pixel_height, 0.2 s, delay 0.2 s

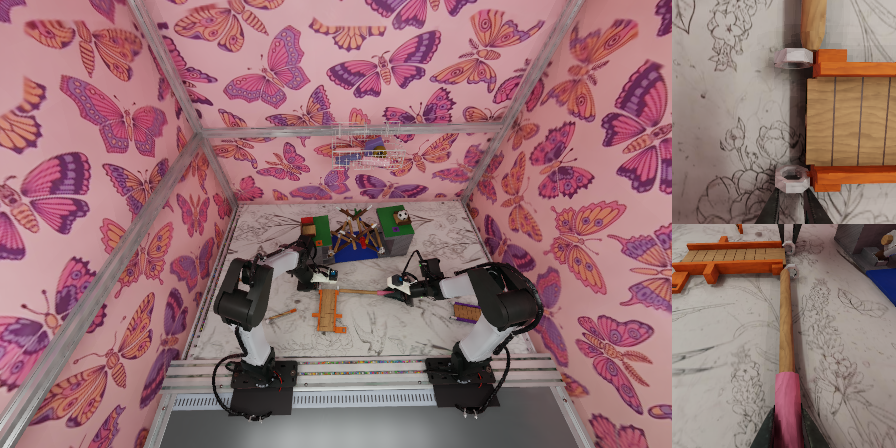R 180 865 376, -87 48 10, 8 -5 100, 17. L -86 869 404, 32 95 -3, -6 -1 -100, 15. Camera 886, -1 77 64, 100 1 0

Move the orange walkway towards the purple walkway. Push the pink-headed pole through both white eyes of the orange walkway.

R383292019501501498483 L318287019500502497499
